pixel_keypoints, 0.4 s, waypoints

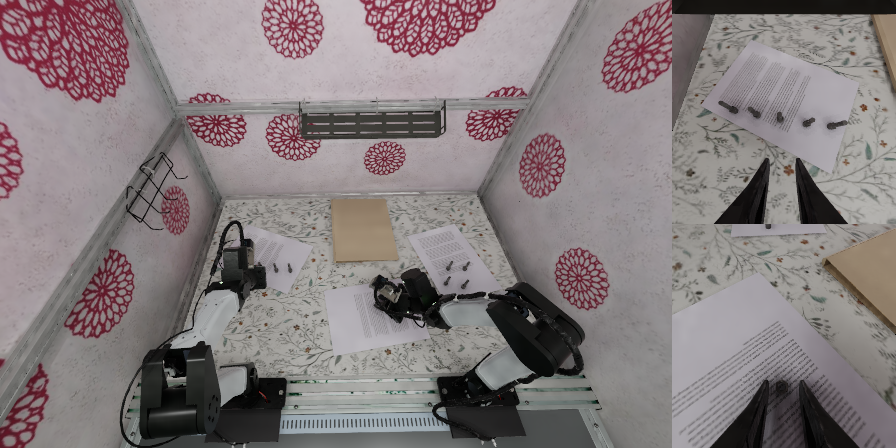R 140 251 902, -62 17 77, 49 -68 55, 32. L -256 156 886, -3 -2 100, 100 -7 3, 28. Camera 880, -1 -63 -77

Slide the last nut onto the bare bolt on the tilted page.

R573620503540629501547606506 L409585499425572499413574499
